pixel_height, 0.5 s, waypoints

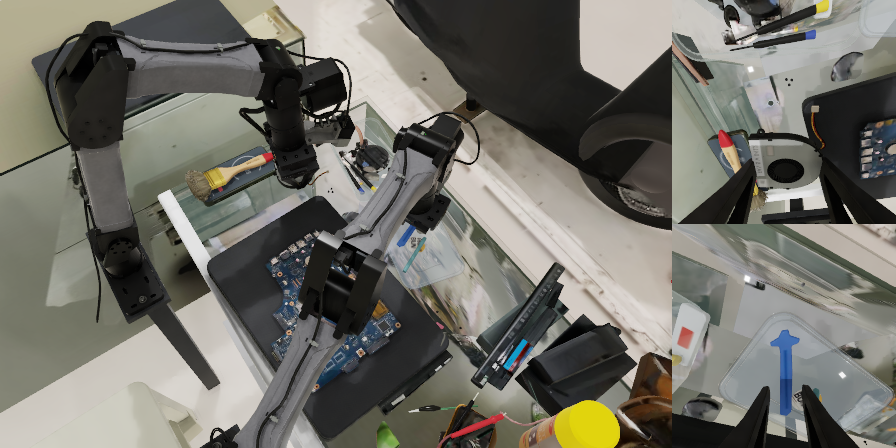R 148 845 516, 6 99 9, 83 0 -55, 34. L -72 775 587, 5 100 2, 35 0 -94, 63. Camera 872, 0 85 52, 100 0 0

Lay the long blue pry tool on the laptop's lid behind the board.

R412227017498500501499 L295170098500500500490
